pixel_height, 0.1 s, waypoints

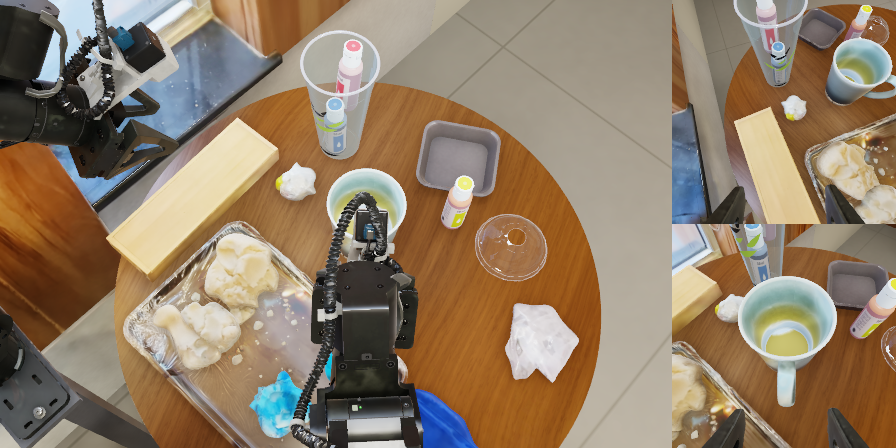R 30 720 266, 4 62 79, 100 1 -5, 51. L -186 628 394, 64 70 32, 44 0 -90, 49. Camera 851, 0 91 41, 100 0 0

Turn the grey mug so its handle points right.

R362259137505502499499 L162113241505503493501
